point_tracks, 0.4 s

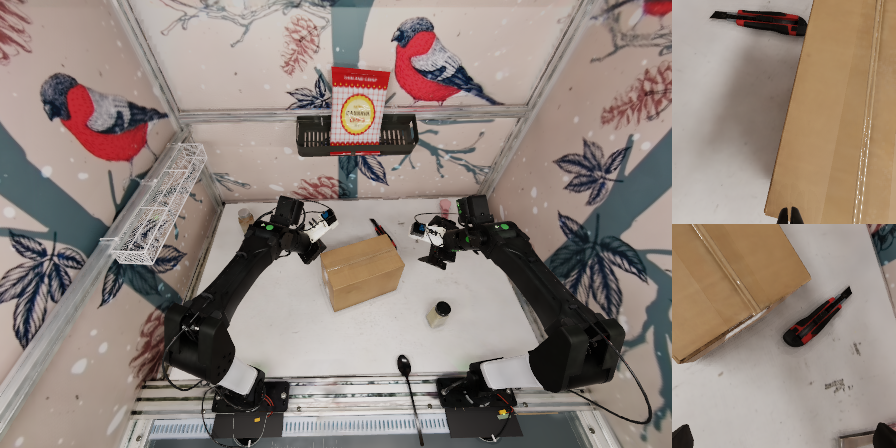R 265 60 804, -43 15 89, 26 -92 28, 92. L -40 71 803, 55 21 81, 54 65 -53, 0. Camera 874, -1 -64 -77
0: (459.0, 240.0, 0.697)
1: (422.1, 262.3, 0.788)
2: (428.5, 226.5, 0.820)
10: (295.5, 241.3, 0.706)
11: (324.2, 250.2, 0.798)
12: (320.7, 245.5, 0.808)

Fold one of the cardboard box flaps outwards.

0: (437.7, 231.7, 0.701)
1: (414.7, 266.2, 0.778)
2: (406.7, 230.4, 0.825)
10: (295.4, 239.3, 0.702)
11: (325.1, 249.2, 0.791)
12: (321.7, 244.5, 0.802)
